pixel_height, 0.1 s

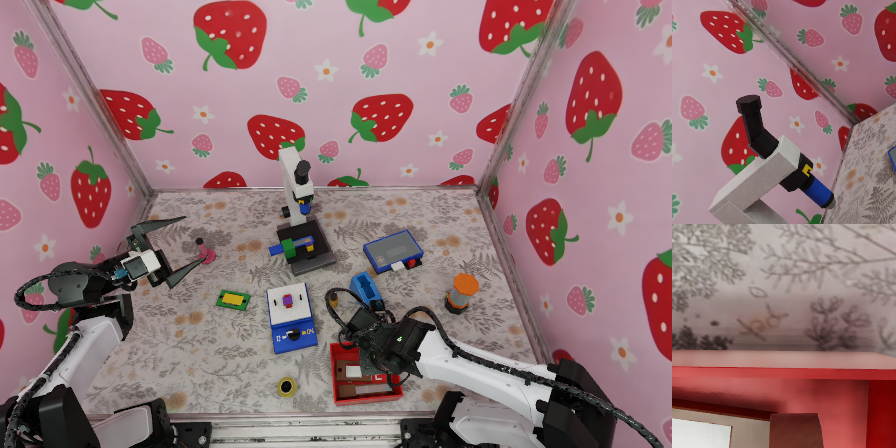R 89 816 289, -7 95 30, 99 4 11, 17. L -283 542 414, 89 -13 43, 38 72 -58, 84. Camera 884, 0 77 64, 100 1 0

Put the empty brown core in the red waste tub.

R381359055500502494486 L189241342500500500501
